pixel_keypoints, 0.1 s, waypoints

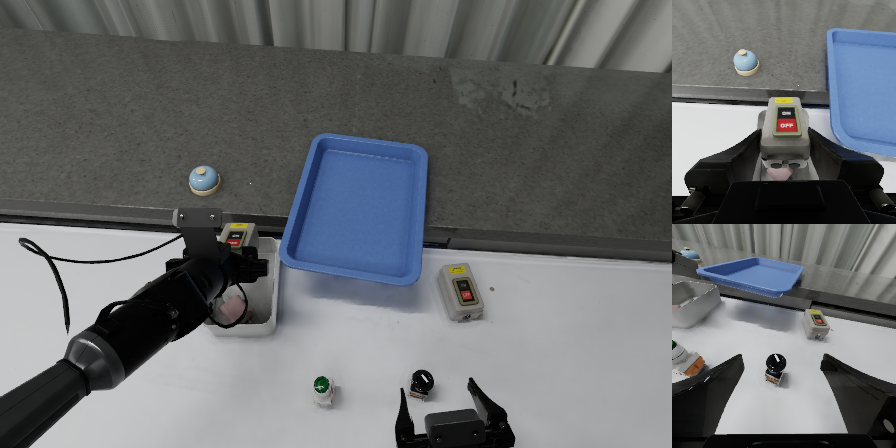R 146 241 544, -5 -49 87, 99 -13 -2, 90. L -172 49 625, -1 -19 98, 100 1 1, 58. Camera 689, 0 -58 -82

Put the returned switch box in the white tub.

R631874501566759500639745500 L374584524418549520375548520
